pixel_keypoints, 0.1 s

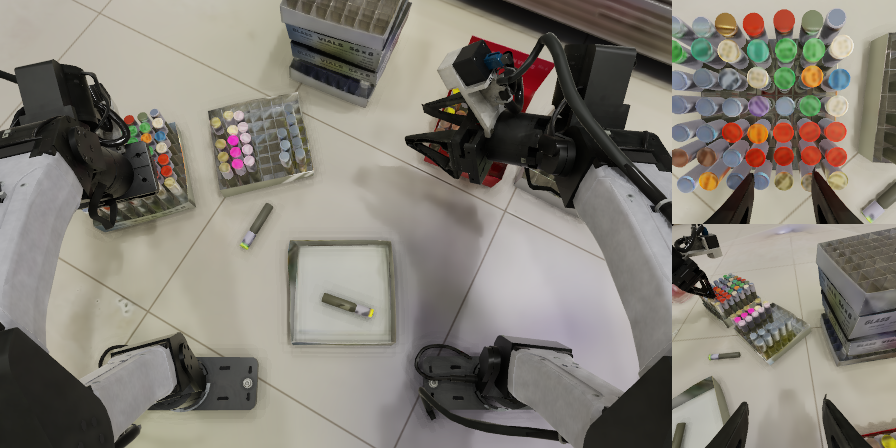R 109 -121 583, -80 -26 54, 50 -78 37, 50. L -282 -58 662, -8 0 100, 96 -25 8, 39. Camera 710, -1 -31 -95

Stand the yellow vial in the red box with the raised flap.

R686377500574386499601323502 L260390436324402447275413448
